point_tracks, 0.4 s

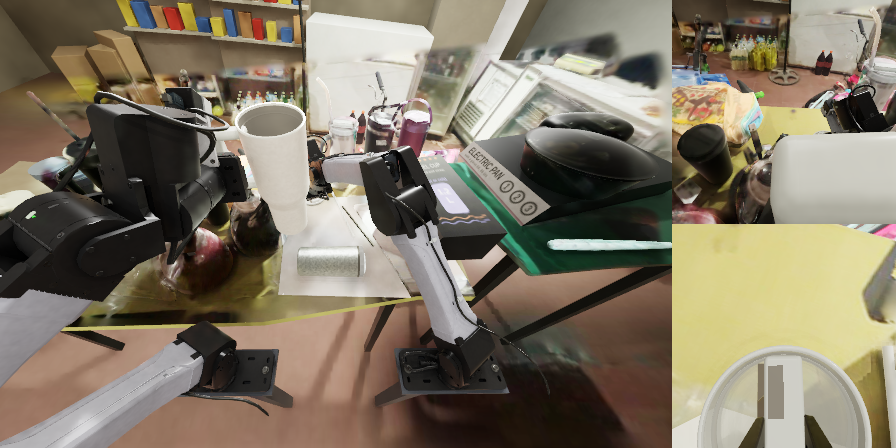R -84 -111 803, -22 9 97, 93 -27 24, 24. L -188 -101 396, -7 -50 86, 100 -7 4, 15. Camera 567, 1 -65 -76
0: (316.9, 183.5, 0.686)
1: (305.9, 193.9, 0.798)
2: (318.0, 190.9, 0.808)
10: (195.3, 191.7, 0.293)
11: (237.5, 164.9, 0.397)
12: (217.0, 166.0, 0.395)

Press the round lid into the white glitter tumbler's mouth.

0: (321.5, 181.3, 0.627)
1: (312.6, 193.0, 0.740)
2: (318.5, 191.5, 0.745)
10: (195.3, 191.6, 0.292)
11: (233.2, 165.1, 0.397)
12: (221.4, 165.8, 0.396)
